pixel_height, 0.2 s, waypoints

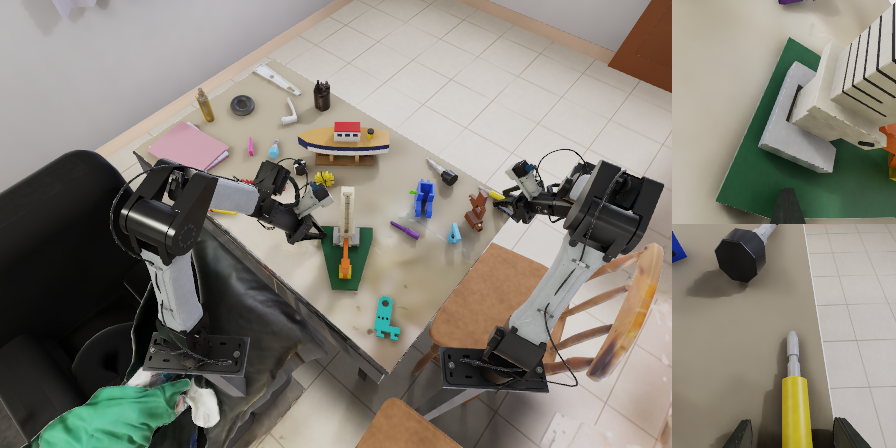R 433 844 600, -59 59 55, 68 0 73, 48. L -40 832 484, 77 64 -5, 26 -39 -88, 0. Camera 857, 0 85 53, 100 1 0

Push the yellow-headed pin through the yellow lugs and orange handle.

R504198015501500500501 L320238014497500505500
